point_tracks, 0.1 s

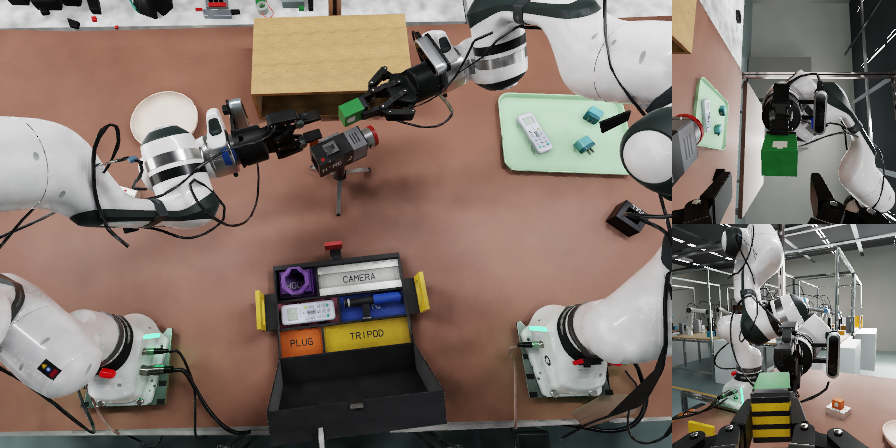R 58 -245 843, -89 43 -15, -45 -85 28, 31. L -39 -206 833, 94 -32 10, -1 -32 -95, 65. Camera 1048, 0 -33 -94
0: (412.8, 86.2, 0.861)
1: (369.3, 116.9, 0.836)
2: (358.0, 98.5, 0.850)
10: (261.7, 142.3, 0.821)
11: (316.0, 113.2, 0.793)
12: (318.1, 136.0, 0.874)

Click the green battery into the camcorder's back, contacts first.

0: (411.9, 86.5, 0.863)
1: (365.3, 112.2, 0.842)
2: (360.7, 104.9, 0.848)
10: (261.7, 142.4, 0.821)
11: (316.1, 113.3, 0.793)
12: (318.1, 136.0, 0.873)
